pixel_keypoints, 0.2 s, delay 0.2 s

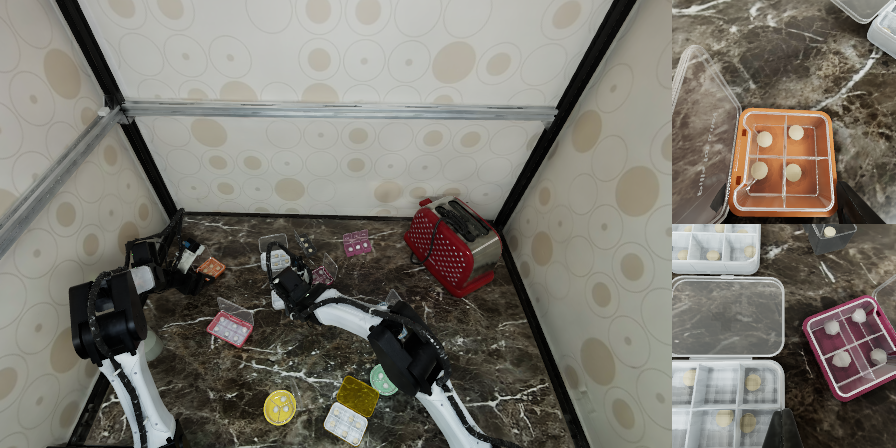R -95 204 982, -12 6 99, 98 -17 13, 3. L -404 152 1038, 44 3 90, 83 38 -41, 70. Camera 900, 1 -67 -74

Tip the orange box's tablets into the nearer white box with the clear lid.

R474592467464597464469595466 L338566466381574473364551468
